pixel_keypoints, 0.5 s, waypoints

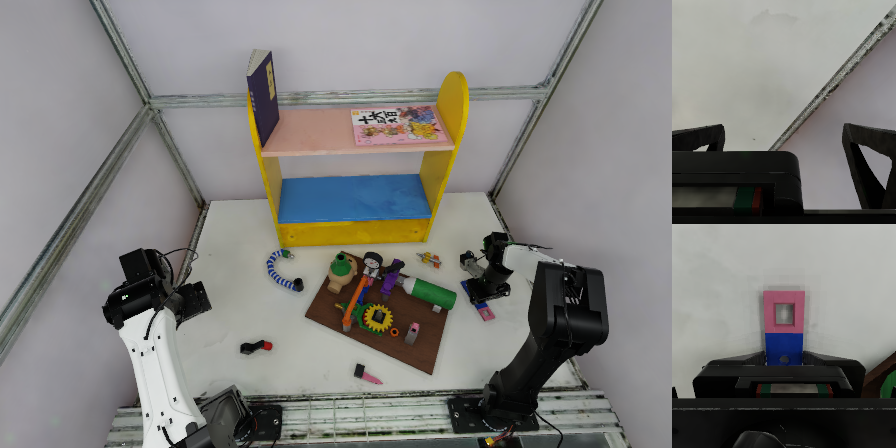R 433 227 932, 4 64 77, -96 24 -15, 36. L -351 198 702, -21 32 92, -87 38 -33, 87. Camera 877, -2 -65 -76

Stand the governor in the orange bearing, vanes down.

R661570461656597466636607464 L332623500325645502370614499
